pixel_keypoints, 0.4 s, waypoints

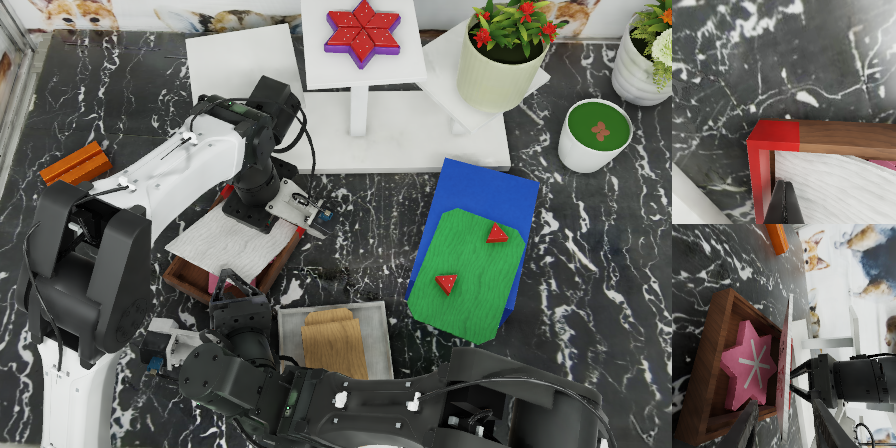R -138 83 793, -31 -65 70, 13 -76 -64, 40. L -92 -13 911, 10 39 91, -46 83 -31, 0. Camera 836, -1 -44 -90

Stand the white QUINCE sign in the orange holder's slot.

R407691517391606516397560524 L419430500434496500441479500
